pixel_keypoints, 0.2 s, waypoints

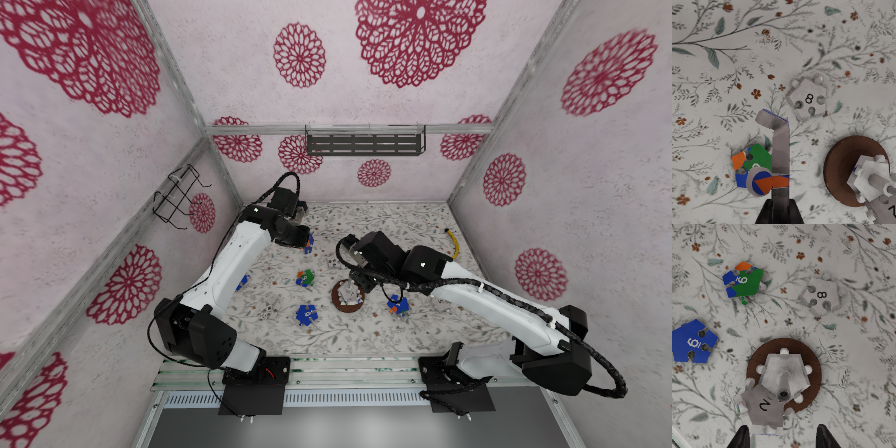R 61 144 611, -41 23 88, 71 -54 46, 37. L -111 59 693, 27 30 91, 94 11 -31, 8. Camera 799, 0 -64 -77

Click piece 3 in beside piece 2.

R543572508516582512526567504 L444516488463529497458528490
